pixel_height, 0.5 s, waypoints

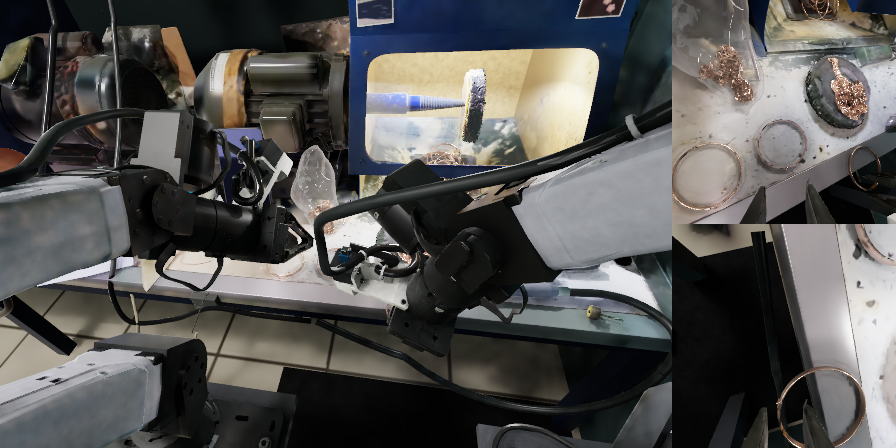R 53 415 231, -23 95 23, 40 -12 91, 21. L -81 346 322, 56 70 44, 81 -37 -45, 24. Camera 430, -6 70 71, 100 9 0

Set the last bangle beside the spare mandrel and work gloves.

R406328005498499499501 L298241084500501499501
